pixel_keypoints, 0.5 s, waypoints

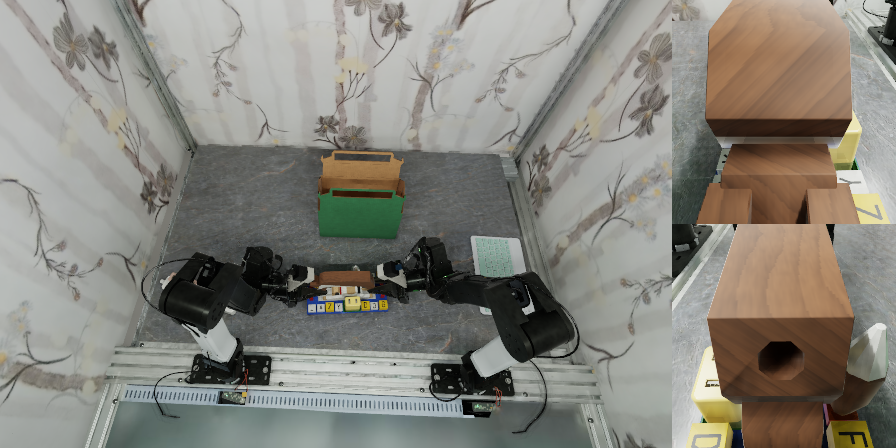R 98 167 949, -93 19 30, -2 -87 49, 22. L -37 173 955, 97 10 20, 0 88 -47, 23. Camera 974, 0 -50 -86

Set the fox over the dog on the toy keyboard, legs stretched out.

R580584493536602500536591489 L441599496485610510485599500
